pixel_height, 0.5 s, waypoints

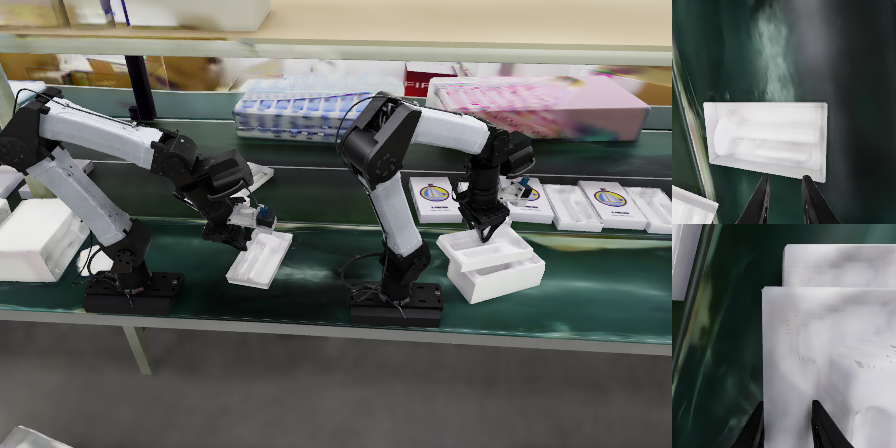R 315 614 803, 16 98 11, 36 5 -93, 34. L -198 617 775, 35 91 21, -24 30 -92, 25. Camera 710, 0 59 81, 100 0 0

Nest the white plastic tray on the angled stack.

R489233099497500492496 L241244088501497503501
